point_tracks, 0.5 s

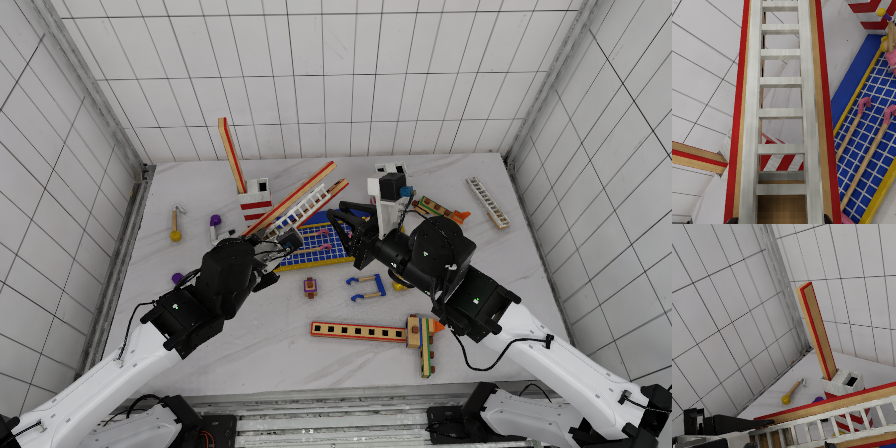R 6 -19 641, -75 -52 40, 63 -41 65, 31. L -134 31 765, 24 -49 84, 58 76 29, 31. Camera 933, 0 -55 -83
0: (400.2, 253.2, 0.593)
1: (329.8, 218.6, 0.625)
2: (349.3, 206.4, 0.658)
10: (239.8, 277.8, 0.665)
11: (275.3, 249.9, 0.773)
12: (258.8, 230.1, 0.758)

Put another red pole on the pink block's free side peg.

0: (407.4, 222.5, 0.588)
1: (340.7, 184.2, 0.627)
2: (357.1, 187.2, 0.668)
10: (245.1, 281.9, 0.689)
11: (268.7, 226.1, 0.754)
12: (261.8, 220.7, 0.740)
